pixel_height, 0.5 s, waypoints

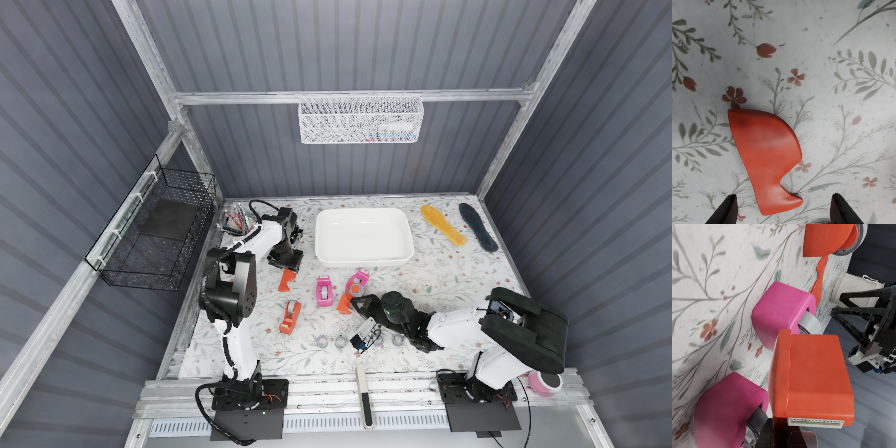R 48 808 350, -70 46 55, -50 -86 8, 9. L -173 826 482, 3 100 4, 94 -1 -35, 53. Camera 886, -1 77 63, 100 1 0

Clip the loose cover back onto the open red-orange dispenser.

R355302078500500500491 L290272043496501503501
